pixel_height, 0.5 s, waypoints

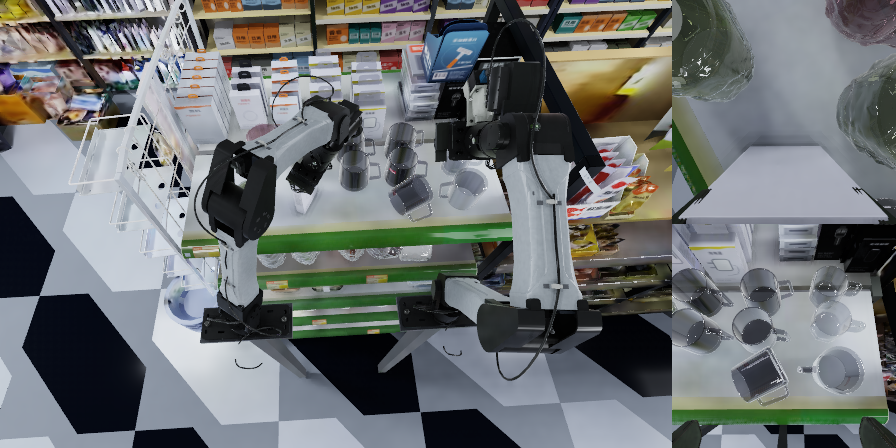R 239 531 461, -4 77 64, 100 1 6, 92. L -91 711 509, -39 91 17, 41 0 91, 78. Camera 827, -1 88 47, 100 1 0

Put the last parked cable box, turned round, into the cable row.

R461142296500500500500 L292133256501558502494
